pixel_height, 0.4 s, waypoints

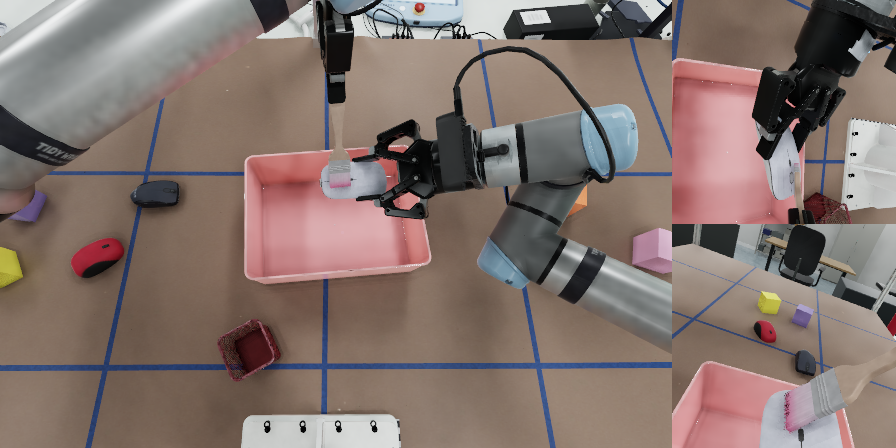R 44 474 247, -87 48 7, -10 -33 94, 56. L 4 347 304, 6 86 -52, 11 -52 -85, 6. Camera 684, 1 94 34, 100 -1 0

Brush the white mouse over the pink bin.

R362180209500500500460 L334076340500500500494
